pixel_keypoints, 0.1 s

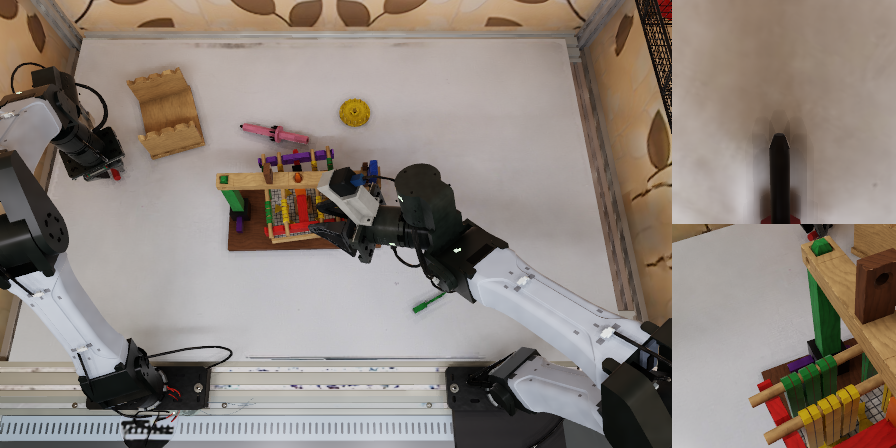R -24 -8 705, -90 -9 43, 30 -84 45, 35. L -448 -108 923, 0 26 96, 88 -46 12, 29. Camera 856, 0 -33 -94

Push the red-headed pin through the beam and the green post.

R558503500479513502490472499 L249386506293414506267433505
